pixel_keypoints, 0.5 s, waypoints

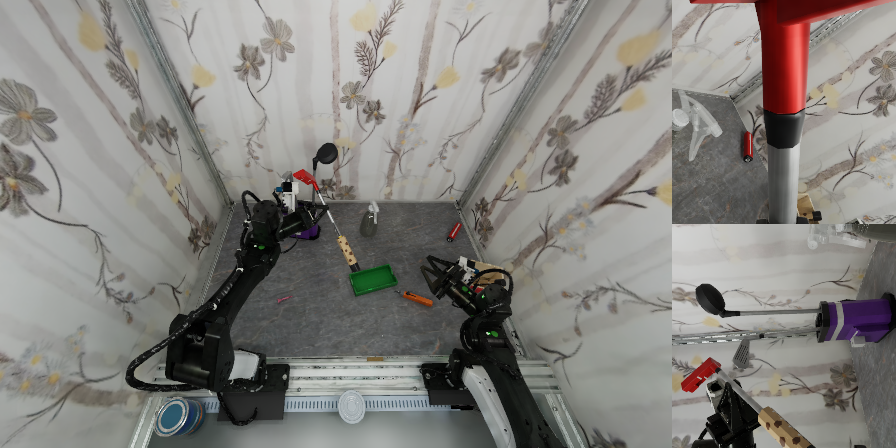R 272 121 733, -60 -63 50, -5 65 76, 54. L -38 -44 735, 81 -41 41, 40 -10 -91, 10. Camera 897, 1 -63 -78

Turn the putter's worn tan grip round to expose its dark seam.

R630610486600551484588576488 L472504549504478559503481544
